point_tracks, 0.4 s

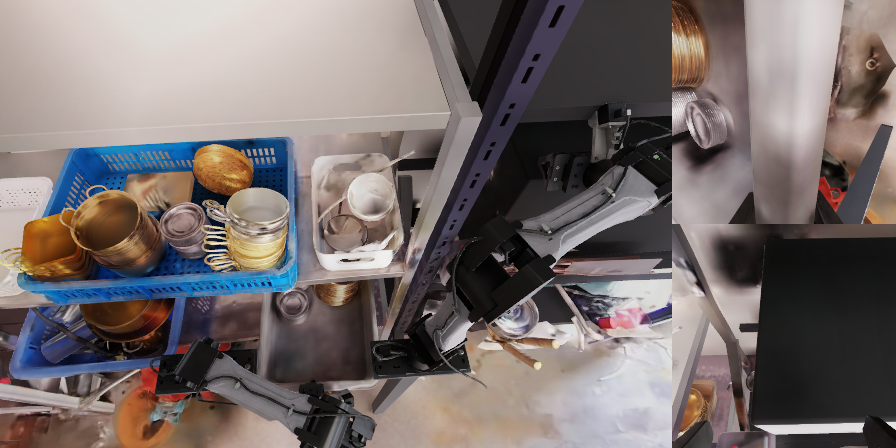R 439 -120 704, -4 -43 90, 100 -5 2, 92. L -62 477 1092, 4 -11 99, 7 99 11, 31. Camera 1307, 0 -53 -85
0: (613.8, 181.1, 0.596)
1: (539.1, 161.7, 0.703)
2: (597.5, 158.8, 0.705)
10: (310.2, 412.0, 0.973)
11: (315.4, 395.1, 1.095)
12: (314.2, 378.6, 1.089)

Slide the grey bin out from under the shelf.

0: (613.8, 181.0, 0.596)
1: (539.1, 161.7, 0.703)
2: (597.5, 158.8, 0.705)
10: (312.1, 429.4, 0.946)
11: (316.4, 407.2, 1.067)
12: (315.6, 400.5, 1.065)
